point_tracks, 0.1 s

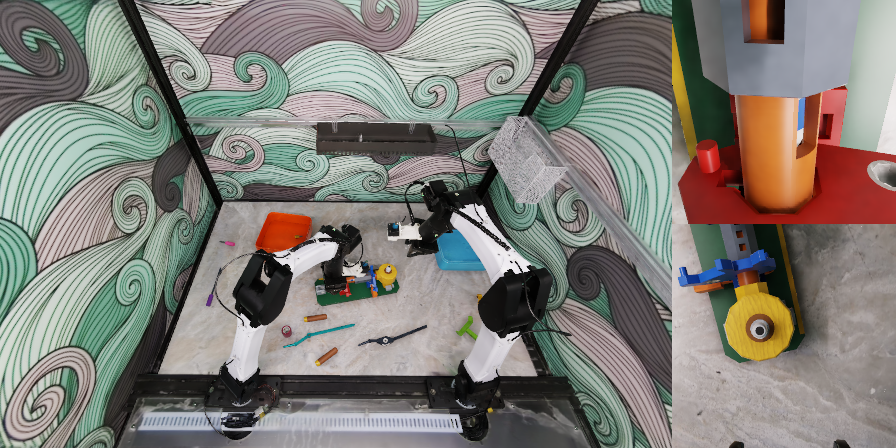R 226 75 842, -33 53 78, 3 -83 56, 41. L -11 199 917, -4 64 77, 20 76 -62, 62. Camera 887, 1 -65 -76
0: (433.2, 228.3, 0.748)
1: (410.8, 257.2, 0.825)
2: (408.2, 239.7, 0.859)
10: (333.7, 264.7, 0.825)
11: (335.1, 294.9, 0.891)
12: (330.3, 272.9, 0.942)

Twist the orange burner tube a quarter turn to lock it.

0: (433.2, 228.3, 0.748)
1: (410.7, 257.3, 0.825)
2: (408.2, 239.7, 0.859)
10: (335.8, 270.5, 0.802)
11: (336.3, 294.3, 0.890)
12: (331.7, 270.1, 0.927)
